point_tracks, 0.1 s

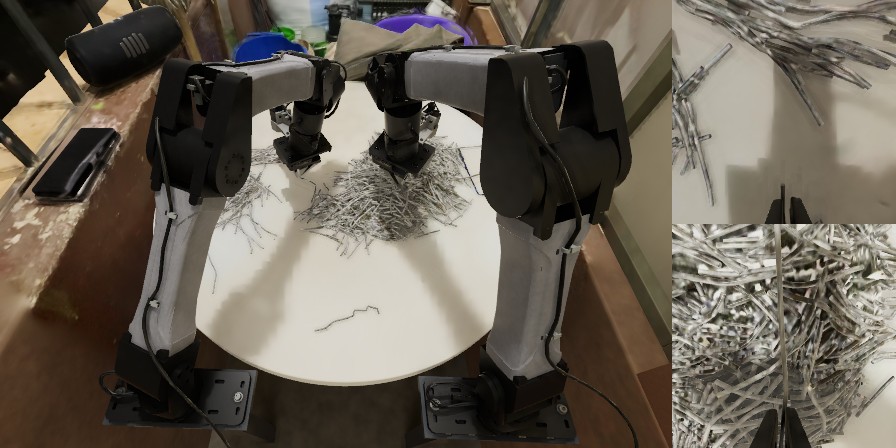R 129 -91 679, 15 46 88, 79 48 -38, 6. L -82 -117 749, -20 47 86, 82 -40 41, 6. Camera 578, -2 -58 -81
0: (402.0, 137.1, 0.574)
1: (395.1, 175.4, 0.684)
2: (406.6, 181.0, 0.674)
10: (305.5, 132.5, 0.646)
11: (303.7, 168.8, 0.754)
12: (293.5, 172.8, 0.744)

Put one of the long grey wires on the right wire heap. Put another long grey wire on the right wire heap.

0: (404.0, 125.9, 0.584)
1: (395.8, 164.9, 0.695)
2: (404.9, 168.2, 0.689)
10: (303.9, 120.3, 0.623)
11: (304.3, 155.8, 0.735)
12: (295.9, 158.8, 0.729)
